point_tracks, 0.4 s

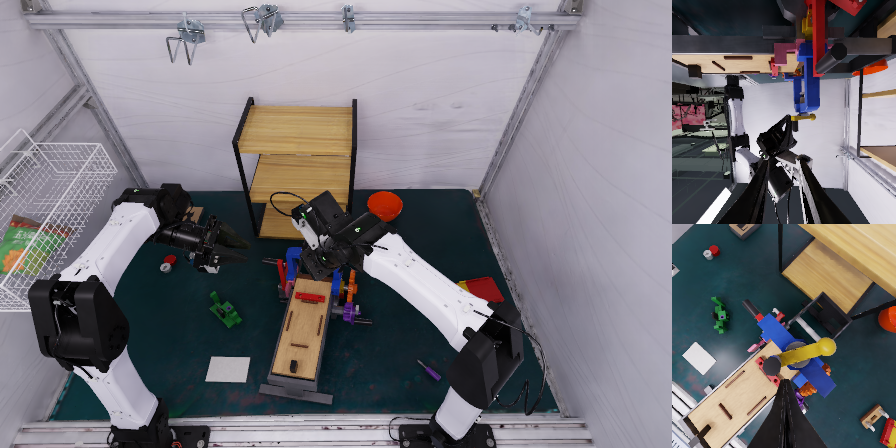R -43 80 783, -33 24 91, 78 -48 41, 0. L -201 60 763, 92 30 26, 8 -78 62, 31. Camera 873, 0 -66 -75
0: (334.6, 251.3, 0.674)
1: (313.2, 262.5, 0.779)
2: (320.5, 257.9, 0.787)
10: (186.3, 235.9, 0.732)
11: (246.1, 242.2, 0.779)
12: (240.4, 261.9, 0.747)

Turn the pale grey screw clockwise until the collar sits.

0: (323.9, 247.5, 0.680)
1: (302.8, 258.1, 0.785)
2: (310.1, 253.5, 0.793)
10: (186.3, 235.9, 0.732)
11: (246.2, 242.2, 0.779)
12: (240.3, 262.1, 0.747)
